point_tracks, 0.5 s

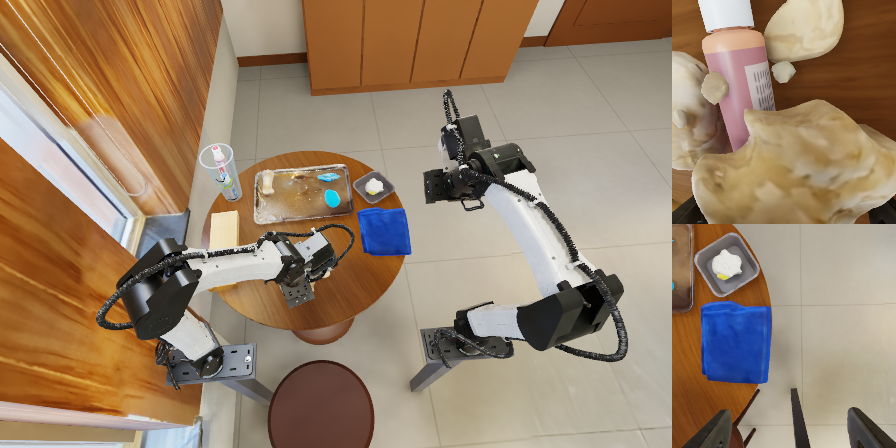R 244 -76 809, -2 7 100, 100 -7 2, 69. L -112 148 929, -9 28 96, 37 90 -23, 90. Camera 900, -3 -53 -85
0: (462.1, 180.6, 0.690)
1: (423.4, 192.1, 0.808)
2: (461.9, 189.4, 0.810)
10: (292.0, 273.6, 0.814)
11: (300.6, 300.1, 0.916)
12: (286.1, 261.0, 0.941)

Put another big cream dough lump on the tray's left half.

0: (462.1, 180.6, 0.690)
1: (423.3, 192.2, 0.808)
2: (462.0, 189.4, 0.810)
10: (291.9, 273.8, 0.814)
11: (299.2, 297.0, 0.918)
12: (287.2, 264.2, 0.939)
